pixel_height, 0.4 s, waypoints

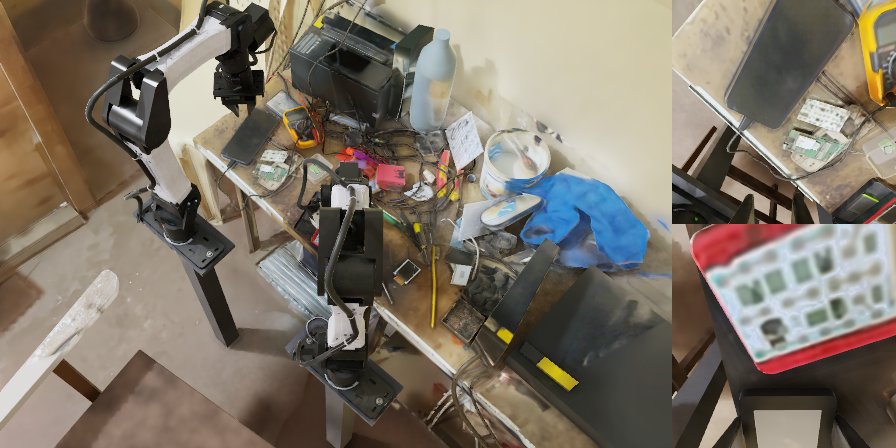R 35 1197 598, 3 100 -2, 74 -1 67, 47. L -188 1059 879, 0 100 0, 100 0 7, 18. Camera 1211, 1 87 50, 100 -1 0

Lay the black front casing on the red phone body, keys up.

R345256015502501502496 L243111152500500500499
